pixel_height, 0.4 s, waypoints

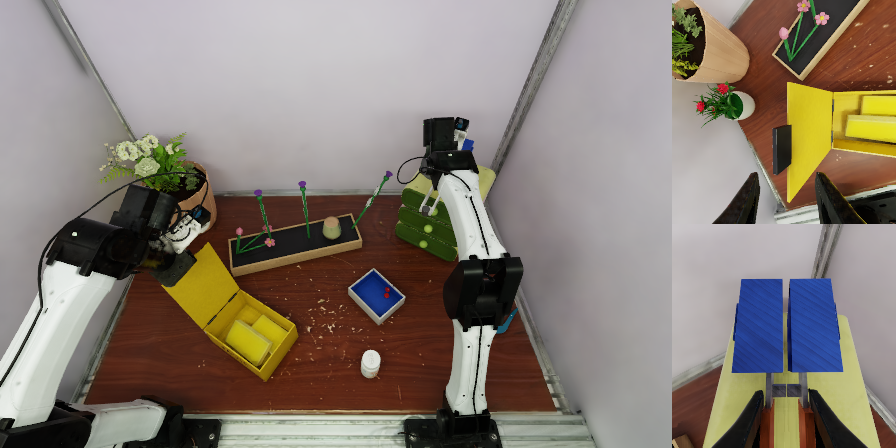R 282 590 674, 43 61 66, 85 -2 -53, 33. L -333 573 383, -11 87 48, 77 38 -51, 43. Camera 877, -1 77 64, 100 2 0

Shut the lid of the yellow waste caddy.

R453166282504504498467 L177260305500500501501
